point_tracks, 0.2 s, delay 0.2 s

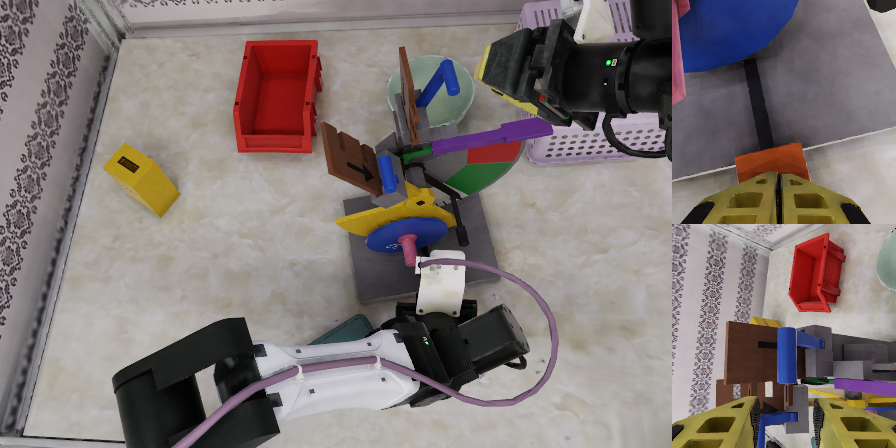R 154 -141 602, -66 -16 74, 71 21 68, 27. L 138 102 839, 16 -33 93, 99 4 -16, 0. Camera 853, -13 -40 -91
0: (616.3, 78.3, 0.514)
1: (480.9, 70.1, 0.586)
2: (506.8, 88.1, 0.618)
10: (436.8, 344.8, 0.727)
11: (445.4, 299.5, 0.837)
12: (430.4, 298.7, 0.840)

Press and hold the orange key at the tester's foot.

0: (615.4, 78.3, 0.515)
1: (480.1, 70.2, 0.587)
2: (506.7, 88.6, 0.620)
10: (436.5, 346.1, 0.731)
11: (444.4, 302.8, 0.842)
12: (429.5, 301.8, 0.845)
